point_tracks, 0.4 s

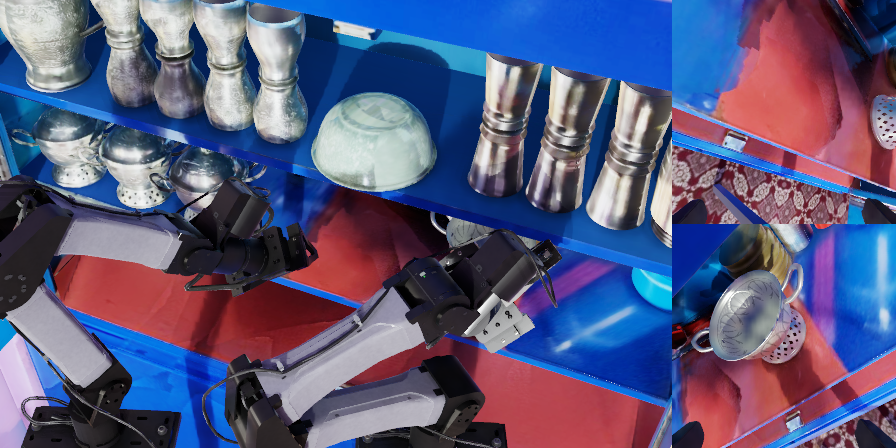R 211 90 1153, 32 -7 95, 56 82 -13, 92. L -76 61 1290, 50 13 85, 83 -36 -43, 92. Camera 1013, 0 -74 -67
0: (475.4, 302.9, 1.040)
1: (465.7, 255.5, 1.160)
2: (513.1, 322.7, 1.146)
10: (239.9, 255.7, 1.187)
11: (316.3, 251.0, 1.266)
12: (258.1, 275.4, 1.314)

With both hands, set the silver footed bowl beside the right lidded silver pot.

0: (500.6, 324.3, 1.070)
1: (500.5, 262.0, 1.177)
2: (538.6, 331.9, 1.177)
10: (282.6, 261.5, 1.211)
11: (360.0, 239.1, 1.271)
12: (311.1, 268.9, 1.337)
